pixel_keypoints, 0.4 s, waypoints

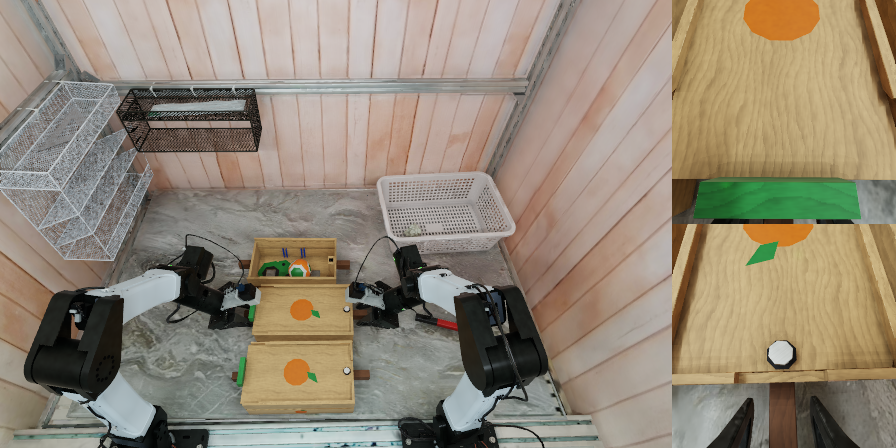R 63 227 891, -71 45 55, 1 -77 64, 42. L -212 228 888, 71 45 54, 1 77 -64, 41. Camera 882, 0 -63 -77

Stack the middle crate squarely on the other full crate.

R563610498525654496525616501 L372612501412655500417617505
